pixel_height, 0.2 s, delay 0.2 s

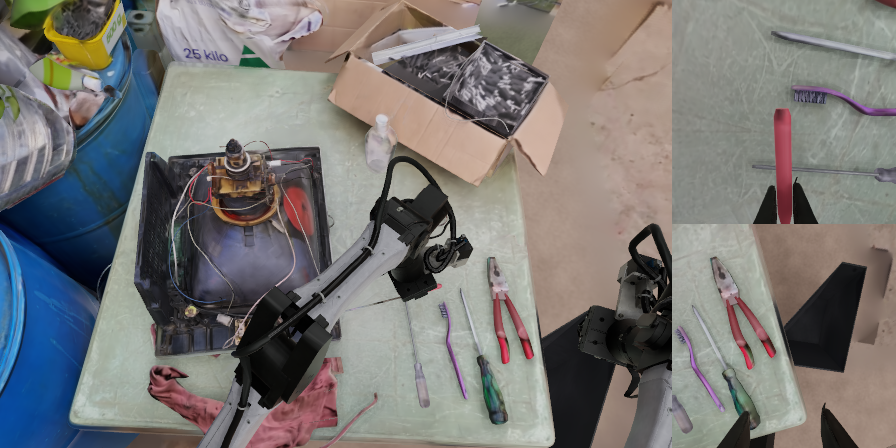R 395 711 198, 12 92 37, 95 1 -32, 41. L 158 862 320, 30 95 -11, 31 -21 -93, 9. Camera 931, 1 88 47, 100 -1 0

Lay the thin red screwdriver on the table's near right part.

R599334220500500500501 L439328088510592486491
